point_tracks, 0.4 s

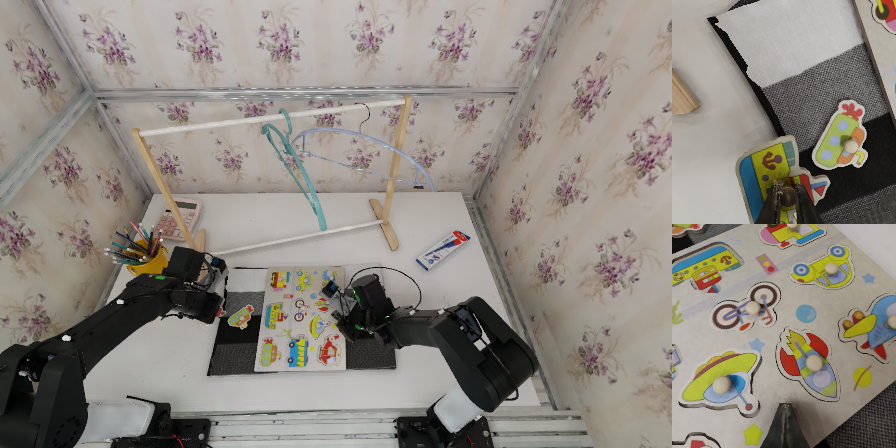R 0 241 911, -59 16 79, 55 -64 54, 0. L -311 213 874, 11 36 92, 93 28 -22, 12. Camera 875, 1 -65 -76
0: (365.9, 317.8, 0.816)
1: (333.7, 318.4, 0.905)
2: (337.9, 312.5, 0.916)
10: (189.2, 300.8, 0.763)
11: (218.5, 310.4, 0.870)
12: (207.6, 306.2, 0.877)

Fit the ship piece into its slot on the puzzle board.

0: (367.0, 320.8, 0.818)
1: (336.2, 322.6, 0.909)
2: (340.3, 316.7, 0.920)
10: (220.5, 298.2, 0.757)
11: (244.9, 305.7, 0.868)
12: (235.1, 303.0, 0.872)
